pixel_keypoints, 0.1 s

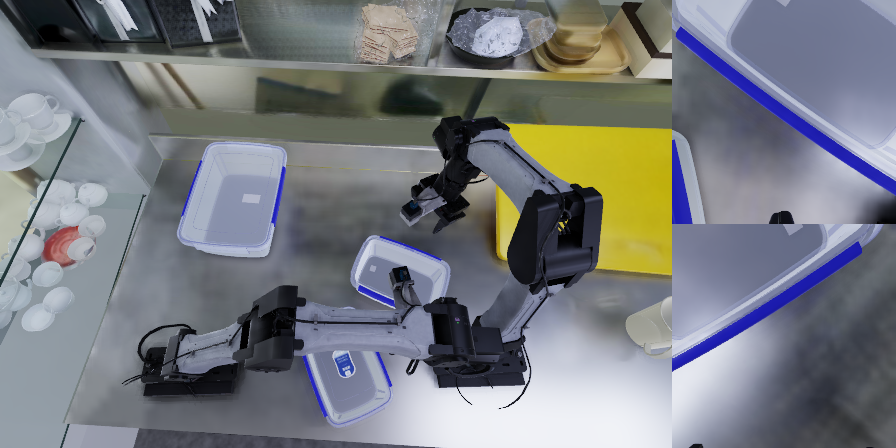R 210 -14 821, -23 60 76, -56 -73 40, 70. L 128 197 721, -12 6 99, 98 -17 13, 0. Camera 837, 1 -49 -87

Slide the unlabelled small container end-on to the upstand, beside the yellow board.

R617440495604513496579475493 L582662505565634504556638504
